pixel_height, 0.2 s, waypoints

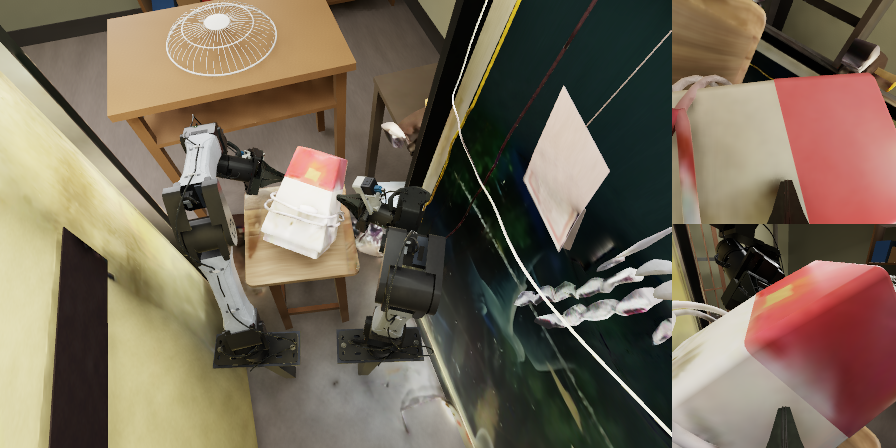R 6 750 463, -89 4 45, 45 0 89, 0. L -139 740 520, 89 45 9, 33 -78 53, 0. Camera 913, -1 89 46, 100 1 0

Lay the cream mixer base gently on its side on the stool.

R338196147491493505500 L307174160489507479500
